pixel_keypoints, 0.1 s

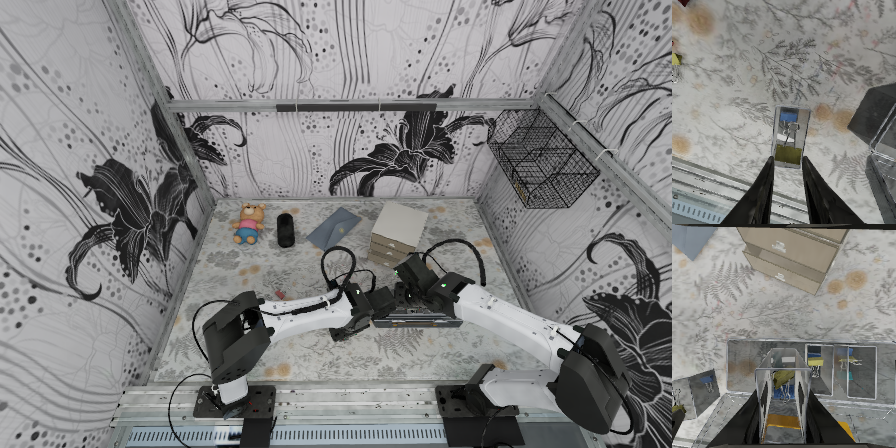R 196 207 824, -11 24 97, 99 7 9, 33. L 21 287 802, -10 44 89, 92 -30 25, 29. Camera 882, 0 -64 -76

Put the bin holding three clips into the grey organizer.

R577608535556611529571612527 L508639489513643491494654491
